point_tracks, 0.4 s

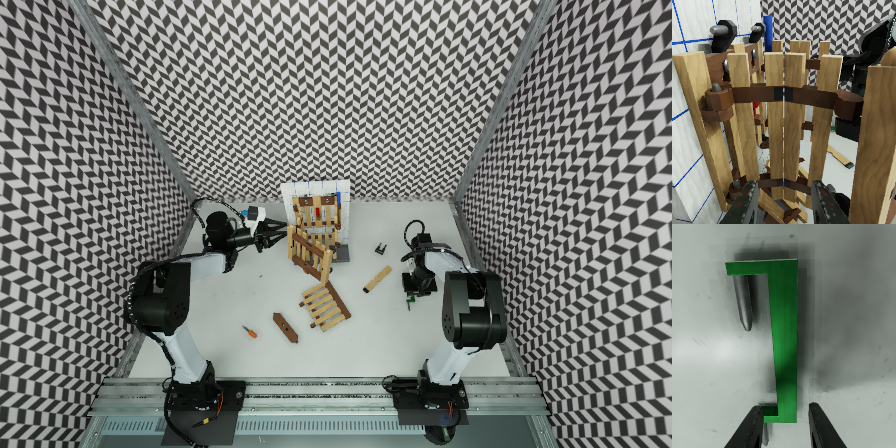R 260 236 919, 0 65 76, 100 0 -1, 27. L -163 16 851, 97 -19 14, 24 75 -61, 31. Camera 887, -1 -63 -77
0: (421.8, 276.4, 0.828)
1: (406.4, 294.2, 0.919)
2: (420.3, 294.2, 0.919)
10: (244.6, 236.8, 0.833)
11: (284.8, 235.6, 0.835)
12: (282.8, 223.0, 0.866)

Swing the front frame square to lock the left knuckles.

0: (424.6, 270.9, 0.799)
1: (408.4, 288.8, 0.893)
2: (423.1, 288.8, 0.893)
10: (244.6, 236.9, 0.834)
11: (284.8, 235.5, 0.835)
12: (282.8, 223.1, 0.866)
